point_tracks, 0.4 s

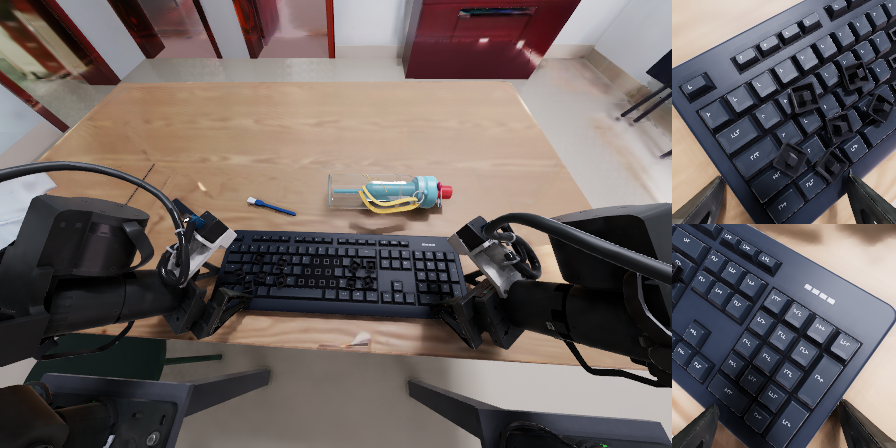R 191 111 348, -36 15 92, 84 -39 39, 86. L -181 102 365, 44 16 89, 78 42 -46, 87. Camera 388, -3 -51 -86
0: (550.7, 310.0, 0.238)
1: (433.4, 311.8, 0.328)
2: (475.0, 277.6, 0.369)
10: (139.1, 294.3, 0.259)
11: (246.6, 303.7, 0.340)
12: (211.1, 268.8, 0.389)

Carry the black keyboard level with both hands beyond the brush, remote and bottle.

0: (567.3, 297.3, 0.209)
1: (430.2, 305.4, 0.289)
2: (468.4, 264.4, 0.339)
10: (122.6, 281.7, 0.228)
11: (248.1, 297.7, 0.298)
12: (216.6, 256.5, 0.356)
